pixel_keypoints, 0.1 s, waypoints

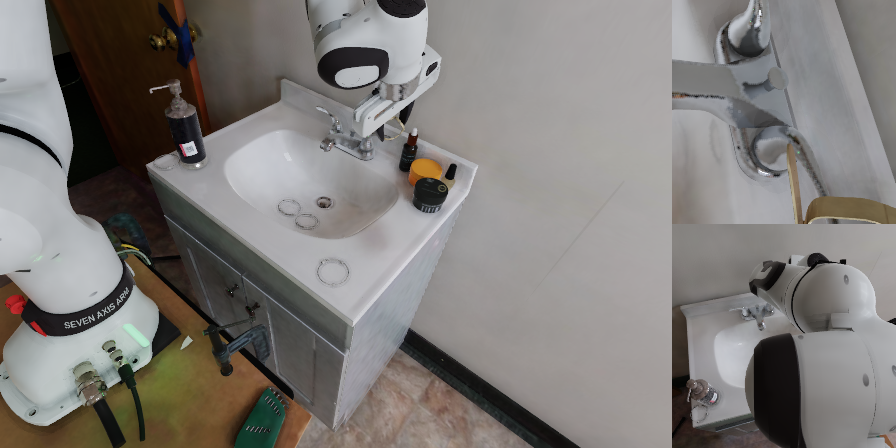R 127 -220 813, 11 29 95, 77 -63 10, 56. Camera 534, 6 -69 -72

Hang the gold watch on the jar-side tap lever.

R556308494543371496566344494
